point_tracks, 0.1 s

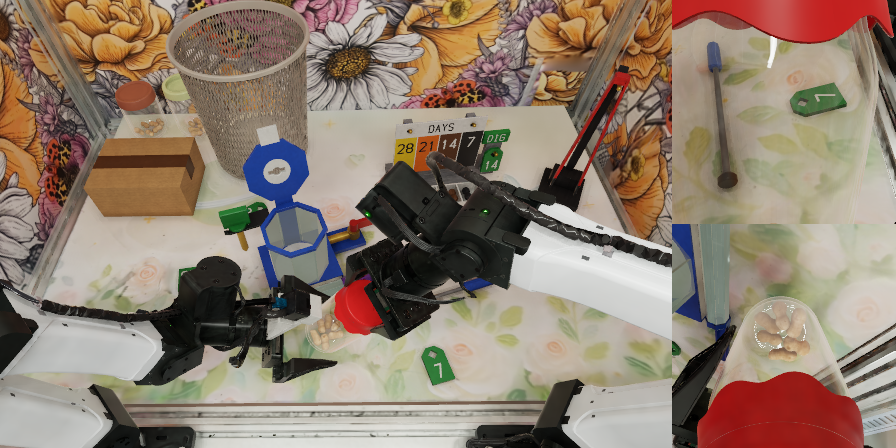R 40 105 594, -43 46 78, 49 84 -23, 67. L -16 159 665, 94 13 32, 5 87 -49, 95. Camera 721, -3 -60 -80
0: (417.5, 268.8, 0.501)
1: (350.1, 274.9, 0.604)
2: (383.0, 332.9, 0.584)
10: (244.0, 326.1, 0.627)
11: (326.5, 370.4, 0.637)
12: (323.8, 294.0, 0.693)

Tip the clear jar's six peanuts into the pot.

0: (417.4, 268.7, 0.500)
1: (350.6, 276.2, 0.603)
2: (382.2, 331.4, 0.584)
10: (250.5, 322.3, 0.627)
11: (334.3, 363.8, 0.638)
12: (328.7, 287.5, 0.693)
